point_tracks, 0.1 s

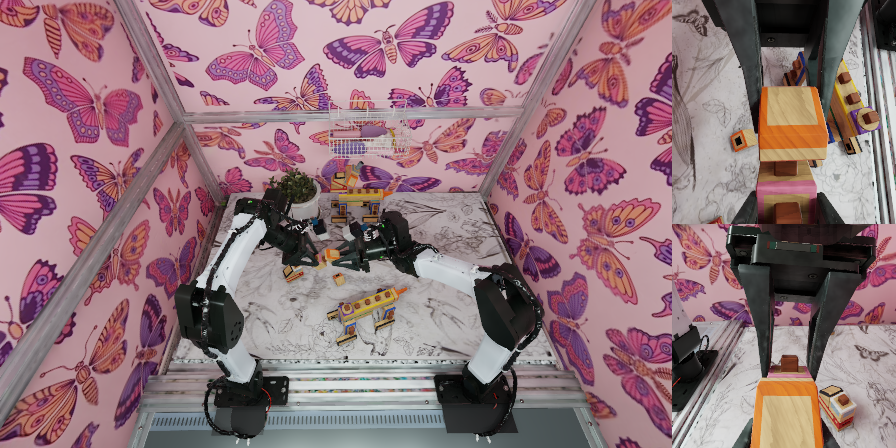R -2 95 791, -98 20 6, -10 -72 69, 31. L -59 95 789, 70 50 51, 5 68 -73, 31. Camera 908, -2 -62 -79
0: (377.3, 249.2, 0.784)
1: (336.1, 265.0, 0.774)
2: (334.3, 250.5, 0.809)
10: (280.9, 237.8, 0.727)
11: (315.1, 265.2, 0.770)
12: (315.1, 251.2, 0.807)

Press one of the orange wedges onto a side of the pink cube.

0: (378.3, 248.7, 0.790)
1: (336.9, 259.5, 0.792)
2: (336.2, 253.9, 0.806)
10: (280.9, 237.8, 0.727)
11: (315.0, 260.8, 0.781)
12: (315.0, 255.4, 0.796)
